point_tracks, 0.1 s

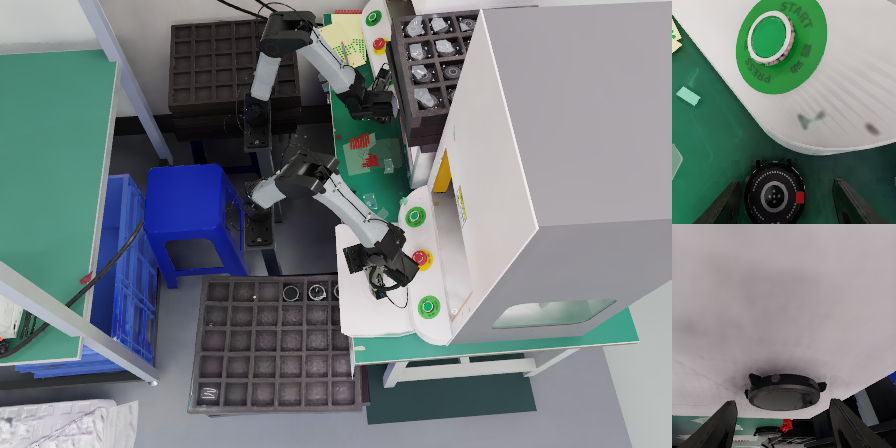R 70 85 1439, -15 9 98, -94 29 -17, 66. L 127 -363 1659, 35 -25 91, 87 44 -21, 65. Camera 1353, 0 -44 -90
0: (372.2, 254.0, 1.321)
1: (377.4, 251.0, 1.447)
2: (347.2, 260.7, 1.432)
10: (365.9, 107.5, 1.551)
11: (390.0, 111.1, 1.650)
12: (365.3, 100.0, 1.669)

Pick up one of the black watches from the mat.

0: (372.6, 254.6, 1.320)
1: (378.0, 251.6, 1.446)
2: (347.6, 261.4, 1.431)
10: (363.8, 109.2, 1.562)
11: (387.2, 113.3, 1.663)
12: (362.7, 101.7, 1.680)
